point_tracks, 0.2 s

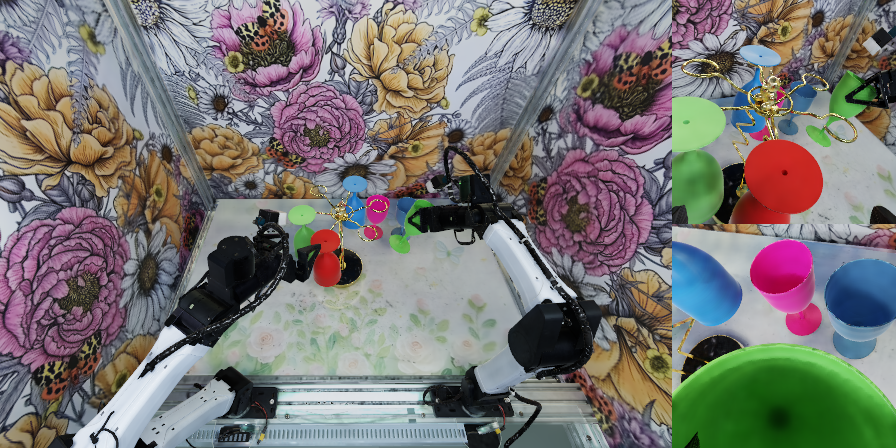R 249 -15 824, -46 1 89, 88 -12 46, 78. L -81 43 639, 57 -42 71, 82 24 -52, 93. Camera 878, 0 -65 -76
0: (456.8, 217.7, 0.717)
1: (409.1, 220.7, 0.801)
2: (434.3, 216.9, 0.846)
10: (259.3, 271.9, 0.554)
11: (319.6, 250.4, 0.610)
12: (281.7, 236.7, 0.668)

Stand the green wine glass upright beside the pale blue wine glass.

0: (443.1, 222.1, 0.757)
1: (407.4, 226.0, 0.858)
2: (422.7, 222.0, 0.879)
10: (262.0, 275.7, 0.561)
11: (320.5, 259.3, 0.628)
12: (281.9, 239.9, 0.676)
